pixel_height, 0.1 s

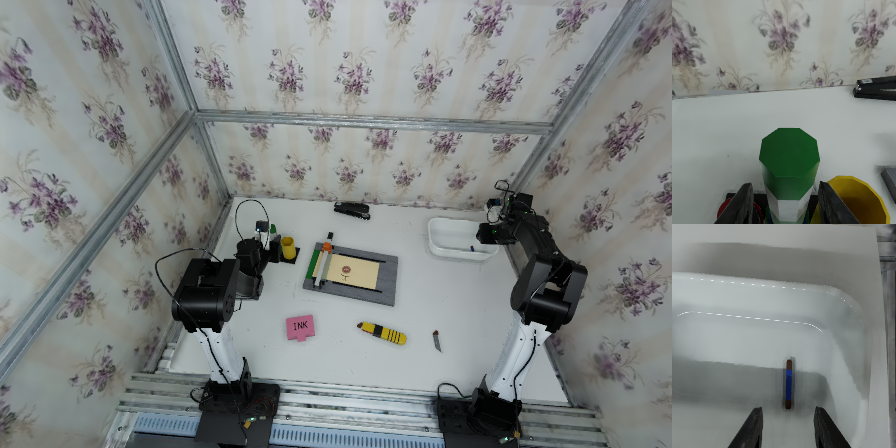R 525 784 618, 2 87 50, 100 0 -3, 33. L -206 782 607, 18 26 95, 98 -1 -19, 44. Camera 889, 1 76 65, 100 -1 0

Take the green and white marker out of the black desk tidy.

R484237106500500500501 L273237108501501500501
